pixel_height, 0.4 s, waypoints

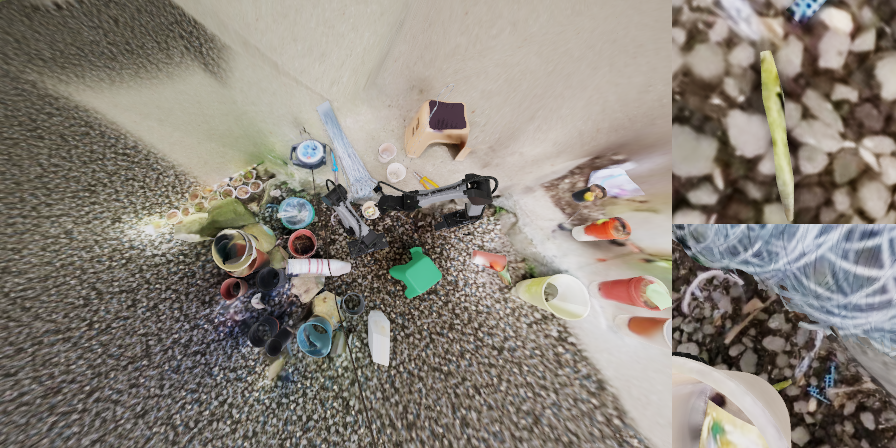R 222 1033 350, -45 85 30, 74 16 65, 6. L 141 1258 262, 30 92 27, 84 -12 -52, 31. Camera 1327, 0 97 23, 100 0 0

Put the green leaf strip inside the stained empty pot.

R377205293500500500494 L358227071506503498499
